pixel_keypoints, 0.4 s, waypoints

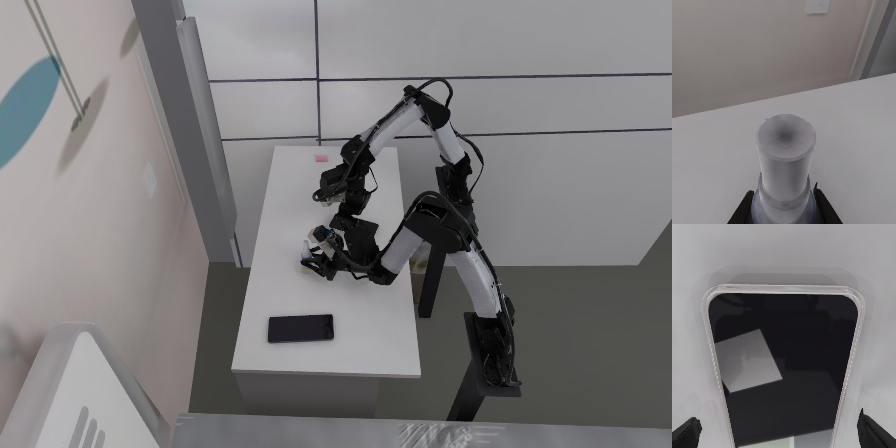R 55 -9 1424, 0 71 70, 35 -66 67, 92. L -80 94 1290, -89 -5 45, 37 -66 65, 31. Camera 1032, 0 -71 -71

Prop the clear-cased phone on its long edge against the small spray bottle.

R521456512514518511525484511 L510556500473547492470554508
